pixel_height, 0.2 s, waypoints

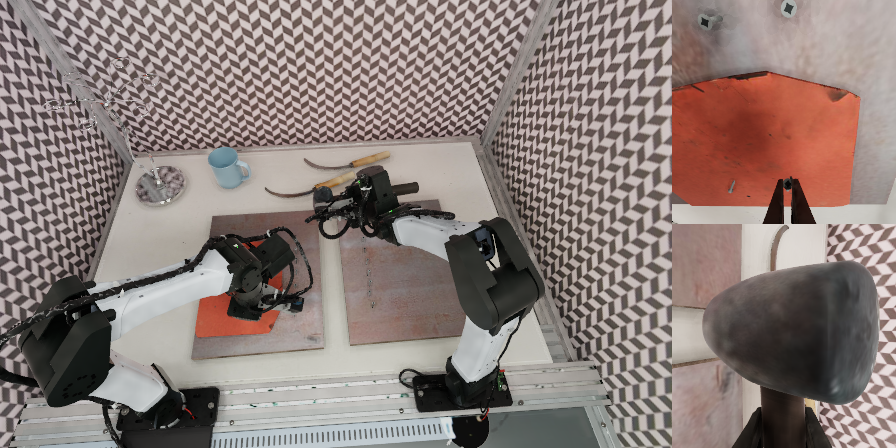R 17 724 546, -44 59 68, -11 -79 61, 24. L -198 773 285, -15 98 11, -14 8 -99, 5. Camera 847, -1 84 54, 100 1 0

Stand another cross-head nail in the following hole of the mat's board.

R345199123500500500476 L261282100509473464495
